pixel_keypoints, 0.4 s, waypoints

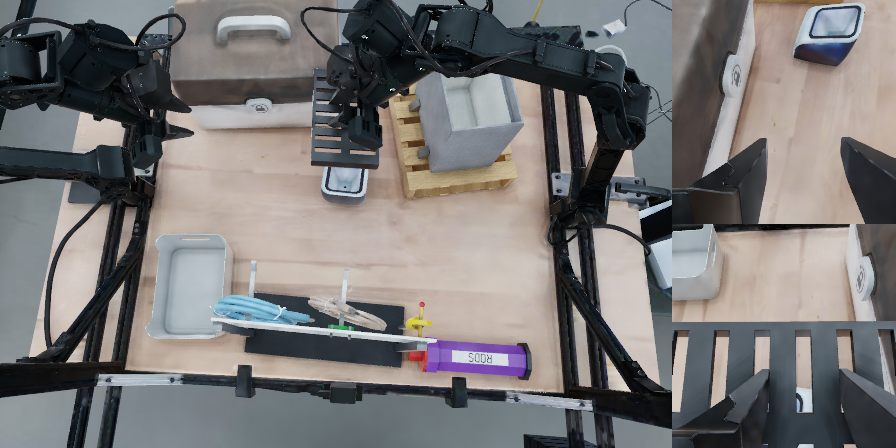R 0 -180 762, -64 25 72, 1 -94 34, 36. L -245 -166 762, 63 9 77, 19 95 -26, 40. Camera 942, 0 -27 -96

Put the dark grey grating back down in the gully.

R662198471599278484596261467 L277315500352374499348321501
